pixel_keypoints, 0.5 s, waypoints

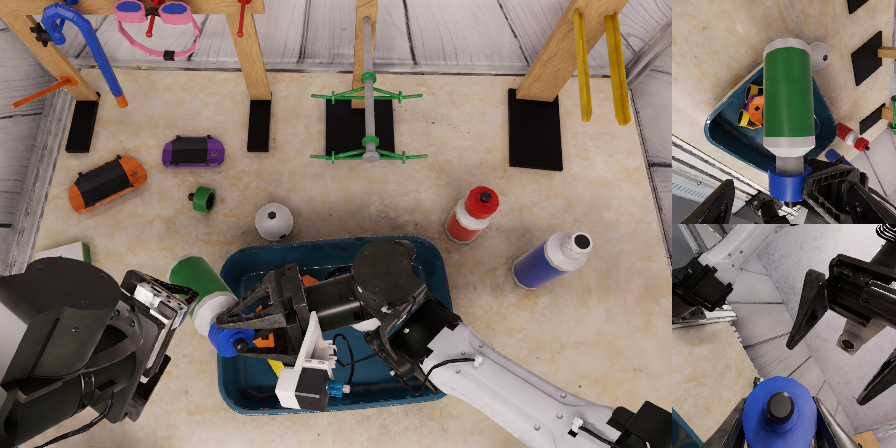R -114 123 509, -96 27 -8, -16 -76 -63, 46. L -171 109 468, 27 -6 96, 44 -88 -18, 81. Camera 754, 0 -34 -94

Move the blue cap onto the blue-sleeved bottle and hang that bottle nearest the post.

R501618503407681495394640515 L266690574371581559334702553
